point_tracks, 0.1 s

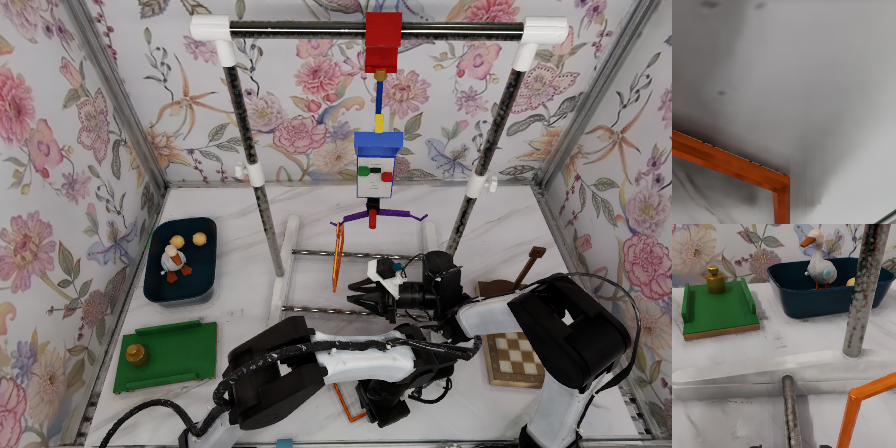R 38 146 851, -98 0 21, 13 -76 63, 25. L 67 372 808, -23 70 68, 42 70 -58, 25. Camera 887, 0 -64 -77
0: (412.5, 295.5, 0.826)
1: (353.2, 303.1, 0.837)
2: (355.4, 284.3, 0.866)
10: (388.4, 385.1, 0.727)
11: (375.0, 421.9, 0.796)
12: (364.4, 400.1, 0.821)

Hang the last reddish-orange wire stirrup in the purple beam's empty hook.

0: (412.5, 295.4, 0.826)
1: (353.1, 303.2, 0.837)
2: (355.4, 284.2, 0.866)
10: (387.3, 386.1, 0.730)
11: (374.1, 422.6, 0.799)
12: (363.4, 400.4, 0.825)
